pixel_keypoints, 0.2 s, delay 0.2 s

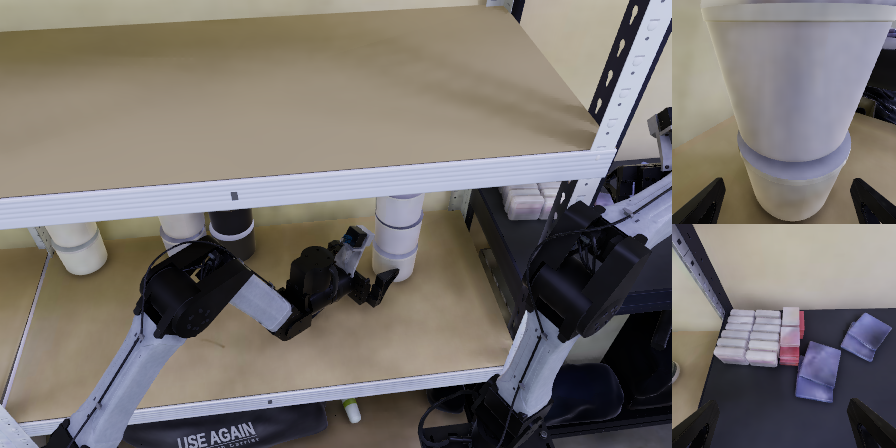R 489 -72 900, -11 -20 97, 99 -8 9, 95. L 80 72 1100, 73 -36 59, 68 52 -52, 94. Camera 880, 0 -71 -70

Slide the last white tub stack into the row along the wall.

R850449500 L504589509569578508526529511
